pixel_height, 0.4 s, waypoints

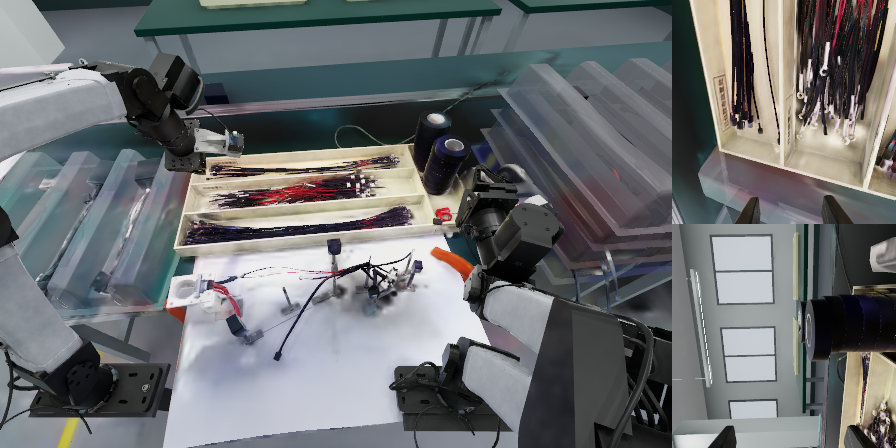R 267 408 395, 5 3 100, -2 100 -3, 62. L -305 447 493, -5 93 37, 10 38 -92, 37. Camera 607, 0 81 59, 100 0 0

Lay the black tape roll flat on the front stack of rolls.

R476181202501500499501 L201164161500500500501
